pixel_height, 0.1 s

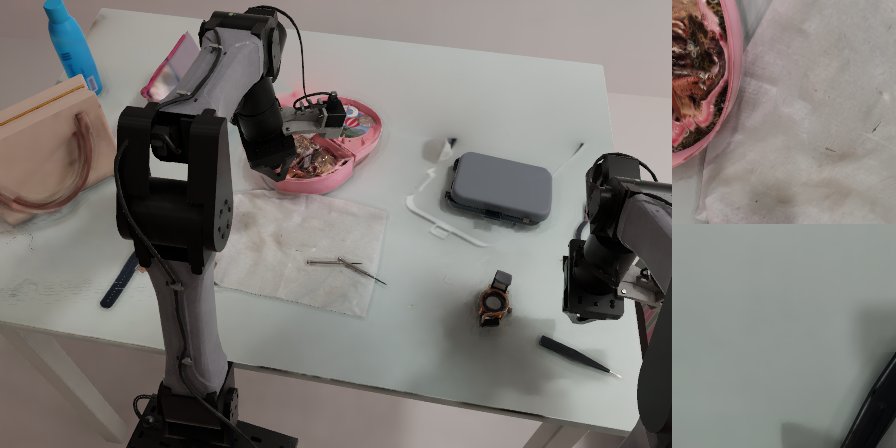R 333 785 420, 8 100 5, -20 6 -98, 36. L -91 719 615, 13 99 4, 30 0 -96, 21. Camera 843, 0 81 58, 100 1 0

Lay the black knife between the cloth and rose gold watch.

R582331069495531509499 L277169124500500500499
